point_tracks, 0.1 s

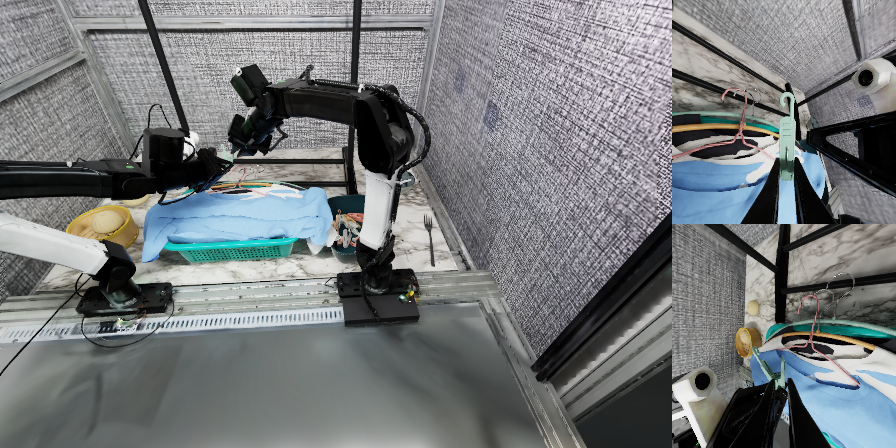R -258 -190 832, -64 32 70, 76 39 52, 12. L -284 -149 831, 48 -28 83, 68 -48 -55, 12. Camera 669, 0 -75 -66
0: (258.4, 126.5, 0.748)
1: (231.1, 148.1, 0.824)
2: (242.4, 154.3, 0.840)
10: (186.9, 173.6, 0.731)
11: (229.9, 163.2, 0.822)
12: (223.8, 170.4, 0.840)

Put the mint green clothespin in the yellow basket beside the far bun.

0: (268.5, 126.4, 0.740)
1: (242.6, 148.8, 0.821)
2: (253.6, 155.7, 0.834)
10: (185.5, 173.5, 0.730)
11: (227.7, 164.9, 0.825)
12: (223.9, 169.4, 0.836)
